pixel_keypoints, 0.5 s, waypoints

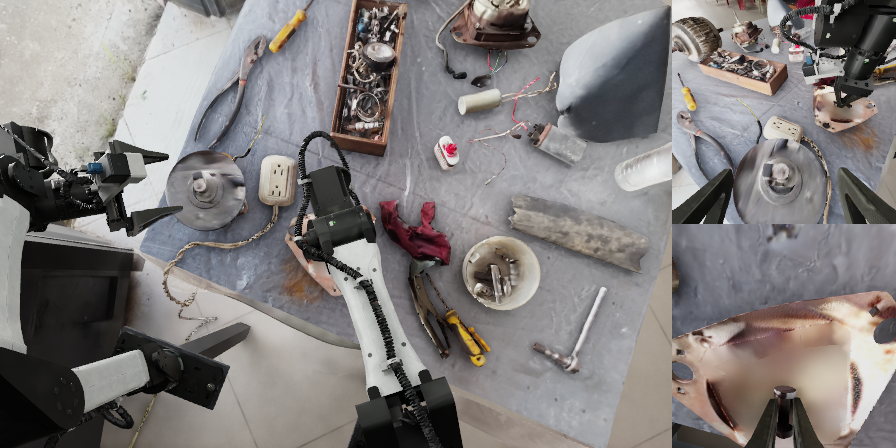R -3 37 820, -7 11 99, 100 6 6, 13. L -251 -60 671, 85 -20 48, 29 95 -12, 78. Camera 870, 0 -13 -99

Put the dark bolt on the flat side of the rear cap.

R504527494496529497507529495 L238475477338508489323411493
